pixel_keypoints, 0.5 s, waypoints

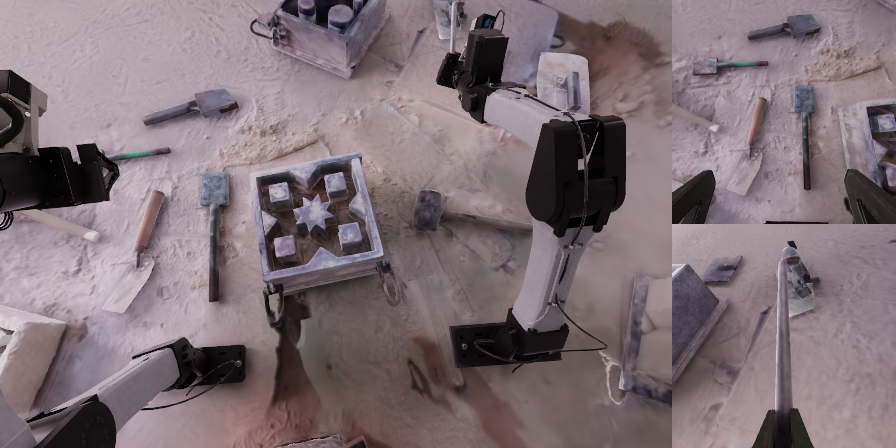R 278 -378 813, 1 -64 77, 97 19 15, 11. L -348 -67 463, -4 -23 97, 99 -10 2, 92. Camera 773, 0 -28 -96

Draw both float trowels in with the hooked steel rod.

R622277505604253506611256505 L161441499285419500201432499
